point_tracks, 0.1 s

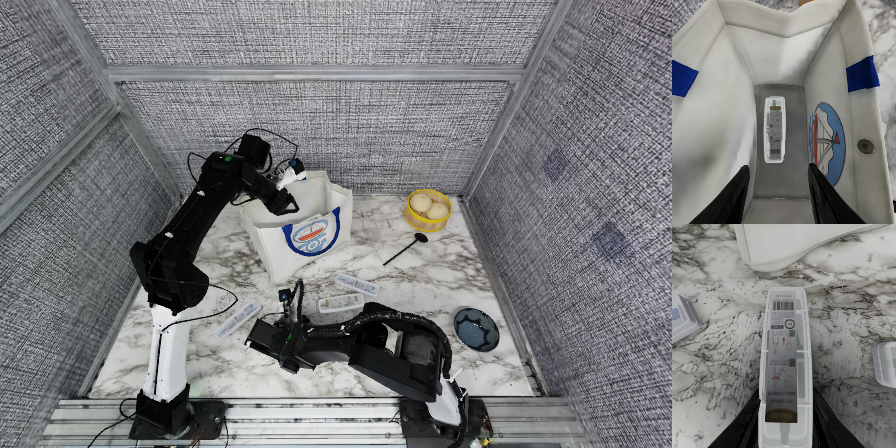R -124 283 782, -13 1 99, 98 -16 13, 40. L -132 -59 796, 49 27 83, 57 62 -54, 51. Camera 795, 0 -64 -77
0: (291.4, 340.9, 0.663)
1: (281.9, 325.7, 0.777)
2: (303.1, 321.2, 0.786)
10: (260.6, 187.7, 0.696)
11: (296.5, 210.8, 0.776)
12: (284.6, 196.5, 0.815)

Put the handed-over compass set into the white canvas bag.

0: (291.4, 334.9, 0.627)
1: (286.1, 321.6, 0.742)
2: (293.2, 318.7, 0.746)
10: (249.2, 178.5, 0.667)
11: (292.9, 198.1, 0.738)
12: (281.3, 183.9, 0.779)
